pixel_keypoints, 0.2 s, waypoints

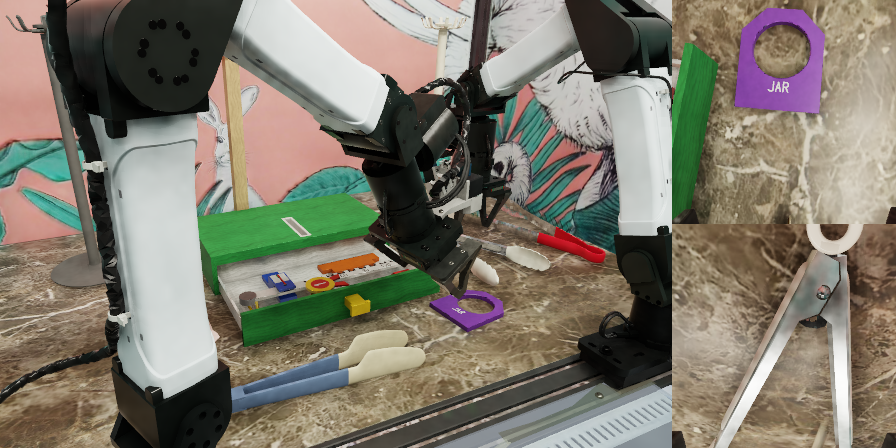R 246 2 906, 0 93 36, 82 -20 53, 93. L 124 63 643, 37 69 62, 60 33 -72, 93. Camera 410, 0 -92 -38

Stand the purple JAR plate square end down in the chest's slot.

R640404479612512472646488494 L538473464601595482529545474
